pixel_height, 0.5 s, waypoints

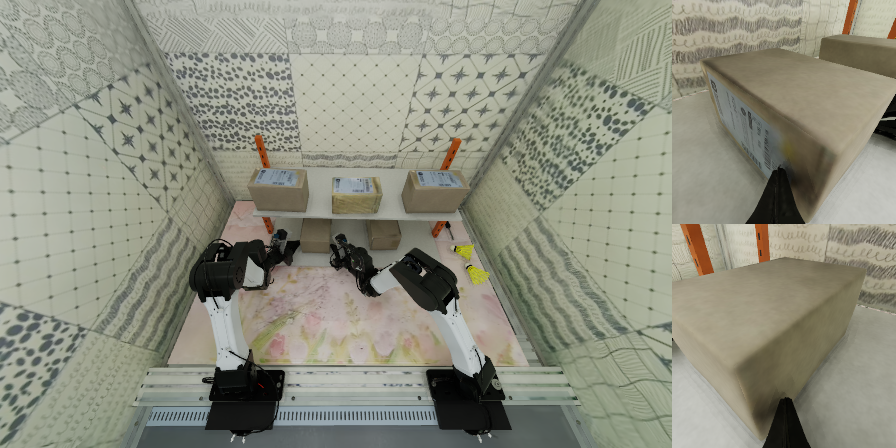R -14 741 485, -61 21 76, 78 -1 62, 0. L -151 726 495, 70 17 70, 71 -4 -70, 0. Camera 783, 0 77 63, 100 0 0

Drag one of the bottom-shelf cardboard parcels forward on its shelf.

R328260072505469506500 L299258072504518499501
